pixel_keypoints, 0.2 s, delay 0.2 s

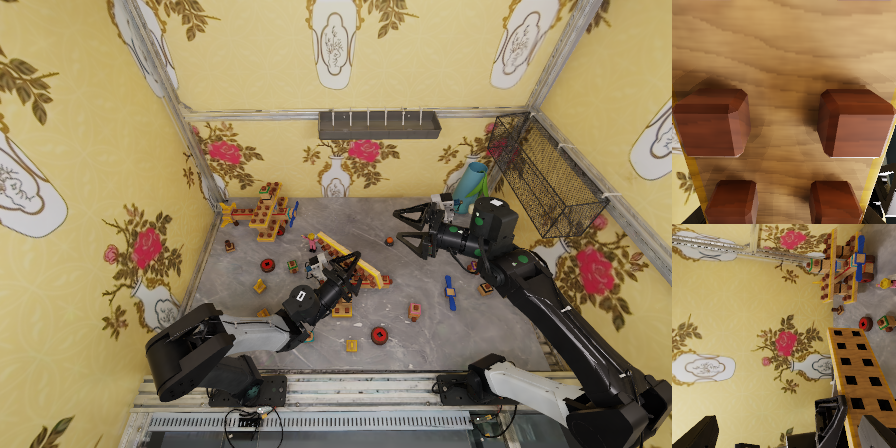R 150 4 643, -85 -23 46, 24 61 75, 79. L 60 103 726, 70 -64 31, -27 -64 -72, 63. Camera 882, -2 -65 -76

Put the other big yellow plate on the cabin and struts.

R625516494568476504571518498 L505583528536539588533554543
